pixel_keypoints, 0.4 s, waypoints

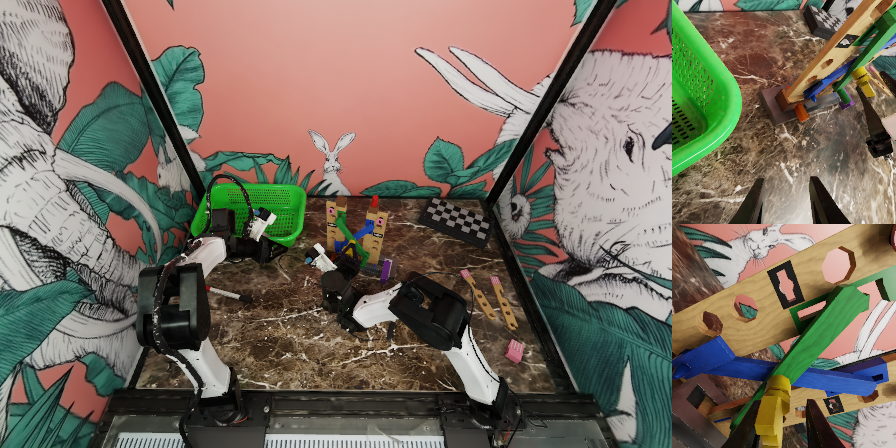R 40 78 897, 27 -72 64, 40 -52 -76, 31. L -165 72 899, 75 6 65, 63 20 -75, 32. Camera 879, 1 -64 -77

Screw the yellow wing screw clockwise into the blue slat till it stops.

R503593504511545498516536506 L407535500451540496440532504
